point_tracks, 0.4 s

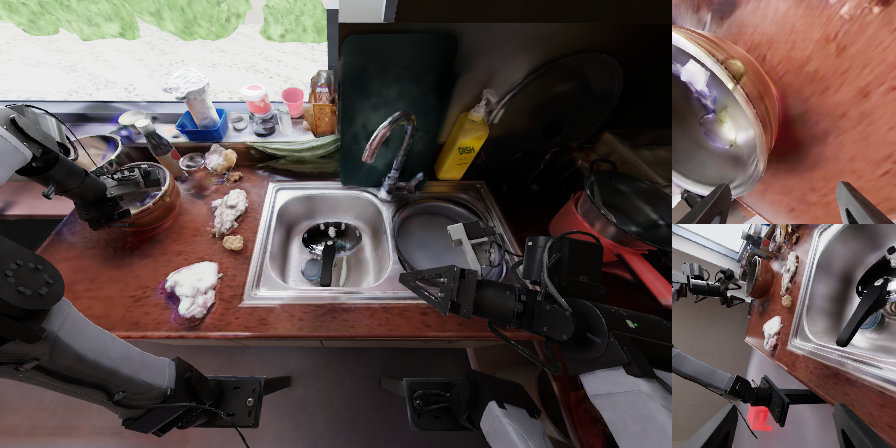R 129 95 371, -85 -14 51, 46 28 84, 70. L -500 -31 513, -19 34 92, 54 82 -20, 75. Camera 760, 0 -55 -83
0: (498.7, 302.4, 0.309)
1: (407.0, 277.7, 0.333)
2: (416.1, 281.1, 0.409)
10: (77.5, 184.8, 0.403)
11: (130.9, 227.2, 0.504)
12: (116.7, 194.9, 0.522)

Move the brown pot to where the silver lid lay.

0: (498.6, 302.6, 0.309)
1: (406.8, 277.9, 0.333)
2: (416.0, 281.2, 0.409)
10: (74.0, 183.8, 0.404)
11: (129.0, 224.3, 0.509)
12: (114.2, 191.4, 0.524)
